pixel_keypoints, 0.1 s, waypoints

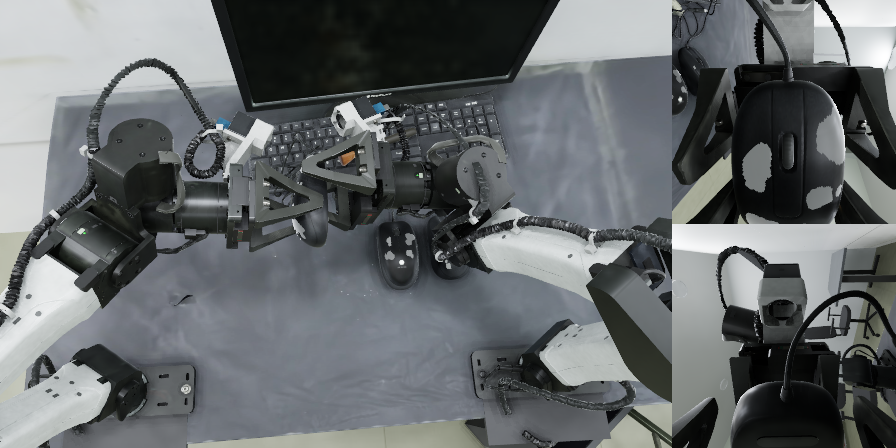R -34 -45 598, -98 1 -21, -19 33 92, 94. L -33 -14 589, 98 3 22, 21 -33 -92, 61. Camera 821, 0 -31 -95

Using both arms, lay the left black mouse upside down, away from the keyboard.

R569443499475420532467458470 L362475499476464510467496491
